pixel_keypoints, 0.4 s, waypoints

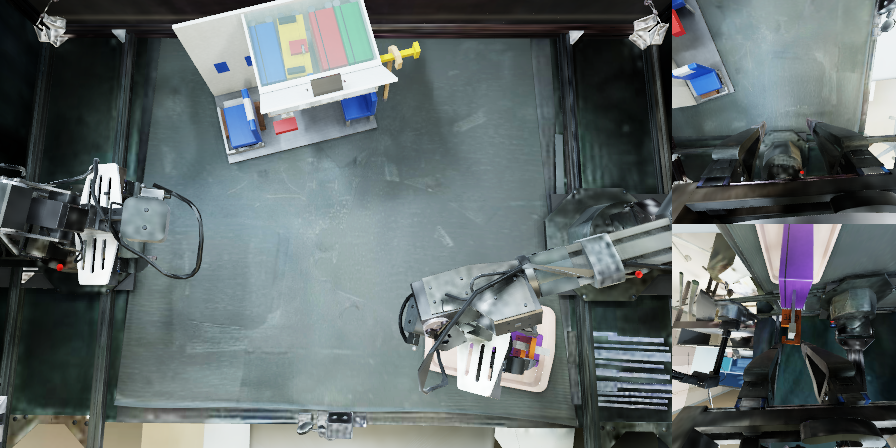R 255 163 616, 70 36 62, 26 -93 25, 28. L -268 14 673, 31 16 94, -1 99 -16, 62. Camera 867, -1 -17 -99

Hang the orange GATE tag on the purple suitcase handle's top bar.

R645653509688704510692660506 L248494500314559500318471501
